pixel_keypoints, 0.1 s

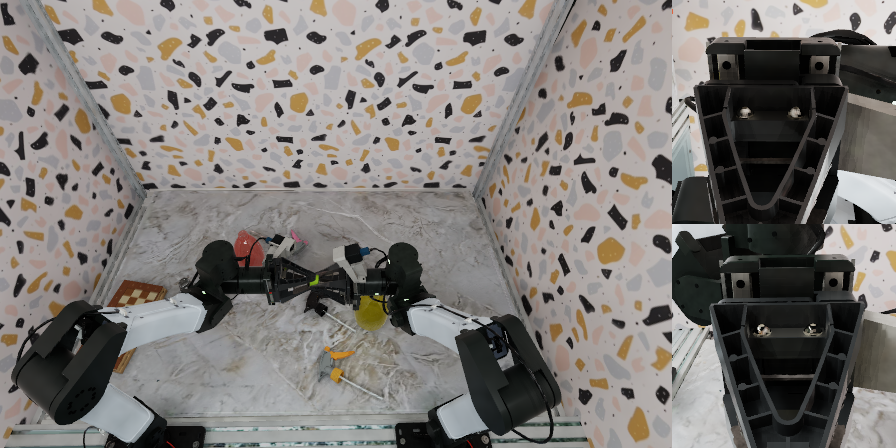R -41 123 743, -100 1 -2, -2 -74 67, 24. L -54 118 737, 100 1 3, 2 -66 -75, 24. Camera 874, 1 -65 -76

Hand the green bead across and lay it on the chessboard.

R537586500480608490481567511 L416586500473579508474591494
